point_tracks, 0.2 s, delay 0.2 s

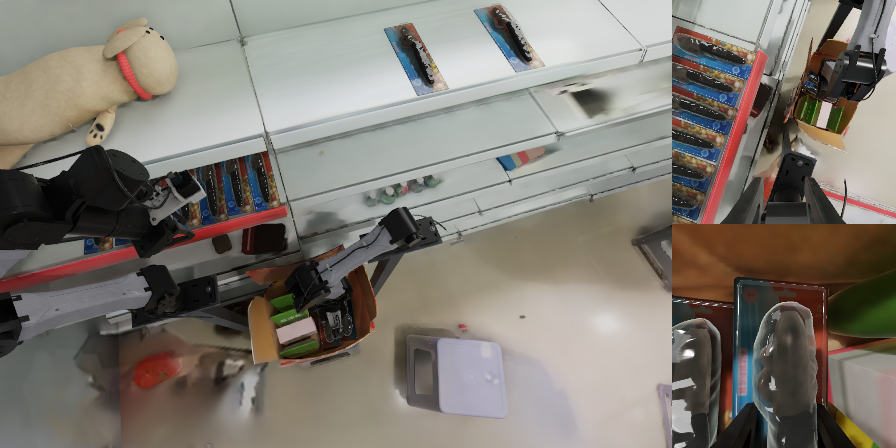R -28 364 1197, -14 73 66, -95 8 -29, 41. L -284 8 588, 35 12 93, 58 75 -31, 30. Camera 816, 0 -39 -92
0: (332.7, 301.7, 1.117)
1: (336.2, 318.3, 1.206)
2: (320.9, 321.0, 1.188)
10: (120.9, 220.1, 0.476)
11: (189.9, 238.7, 0.580)
12: (178.2, 218.4, 0.596)

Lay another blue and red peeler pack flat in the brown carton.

0: (332.7, 301.7, 1.117)
1: (338.2, 318.0, 1.208)
2: (318.8, 321.4, 1.186)
10: (120.7, 220.2, 0.476)
11: (189.7, 238.7, 0.580)
12: (178.1, 218.6, 0.595)
